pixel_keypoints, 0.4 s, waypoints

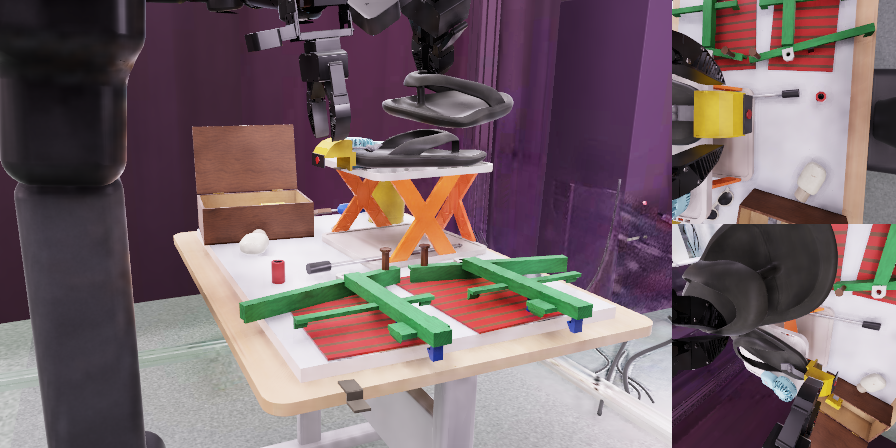R 141 -226 868, 12 52 85, -61 -63 47, 6. L -9 -149 1020, 10 95 28, -43 -22 88, 66. Camera 336, 0 -97 -24

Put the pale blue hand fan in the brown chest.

R597168500599276502590266499 L493233520492336523515340522
